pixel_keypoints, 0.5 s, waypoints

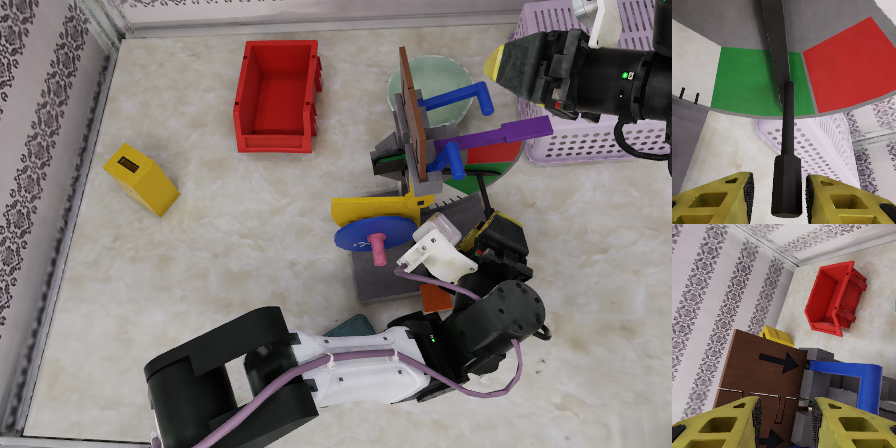R 164 -150 610, -74 -25 63, 64 3 77, 26. L 195 1 775, 26 -77 58, 40 -46 -79, 26. Camera 853, -13 -40 -91

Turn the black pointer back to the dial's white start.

R790310538660289548681308543 L643618500670484496646511502
